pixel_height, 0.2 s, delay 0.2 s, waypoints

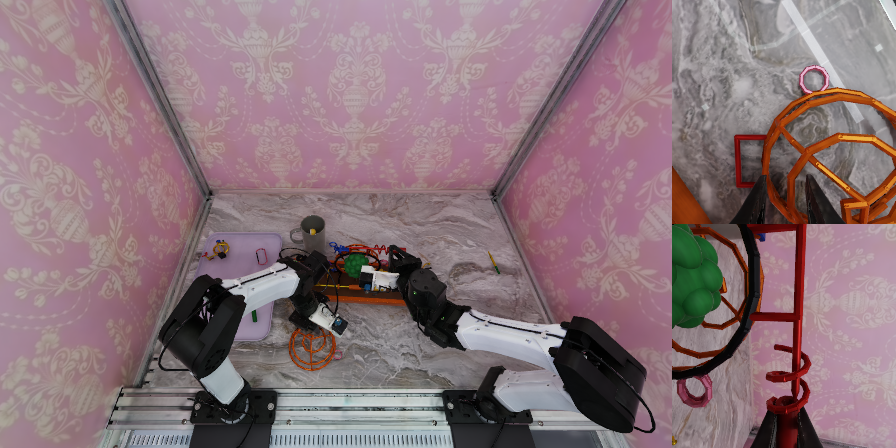R 148 668 443, -23 16 96, -1 -99 16, 14. L -50 835 309, 28 94 -18, -56 0 -83, 28. Camera 882, 0 78 63, 100 0 0

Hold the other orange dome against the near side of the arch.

R393251216501501502486 L319326047499501501499
